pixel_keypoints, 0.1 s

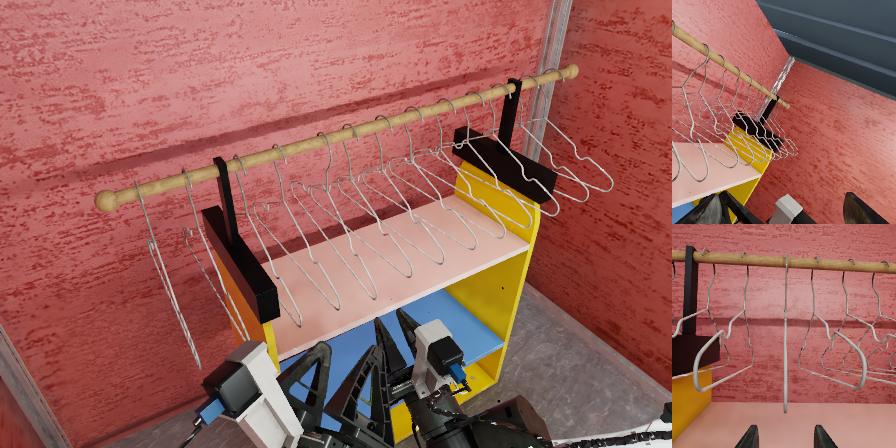R 71 126 639, -41 -83 39, 90 -30 31, 31. L 10 123 460, 38 -79 47, 66 -13 -74, 70. Camera 952, -3 -82 -57

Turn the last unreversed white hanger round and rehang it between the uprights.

R582741524522623523553603520 L456882500547704496479693503
